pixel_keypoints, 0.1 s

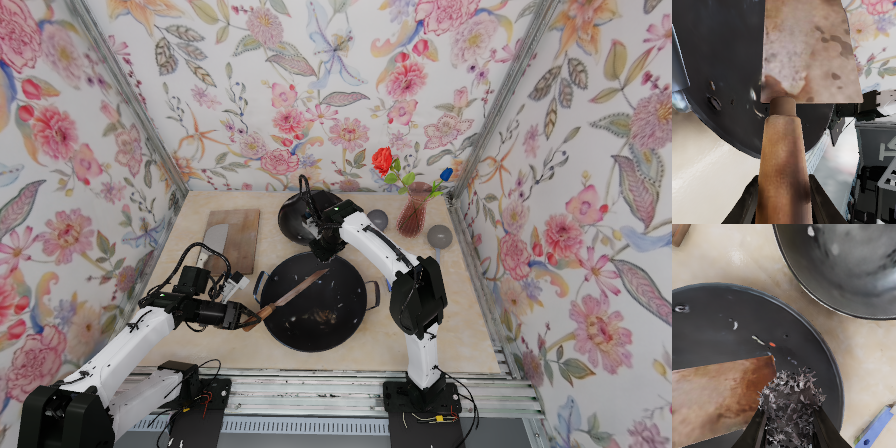R -35 90 858, -21 45 87, 75 -49 44, 31. L -222 258 762, 82 31 48, 56 -27 -79, 33. Camera 875, 1 -64 -77

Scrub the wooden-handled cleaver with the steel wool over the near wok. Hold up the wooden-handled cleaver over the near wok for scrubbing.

R494517475481542485487537471 L373628487422637493420637461
